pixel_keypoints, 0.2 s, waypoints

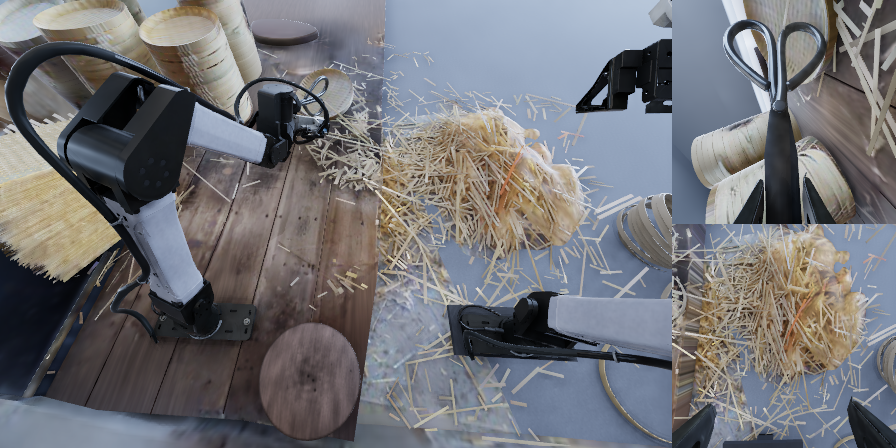R 403 -168 365, 7 -2 100, 100 4 -7, 92. L -136 -302 685, -8 -67 74, -19 74 64, 25. Camera 573, -3 -48 -88

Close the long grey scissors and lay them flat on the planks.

R887242499741323500825324500 L437376475439360475441348502
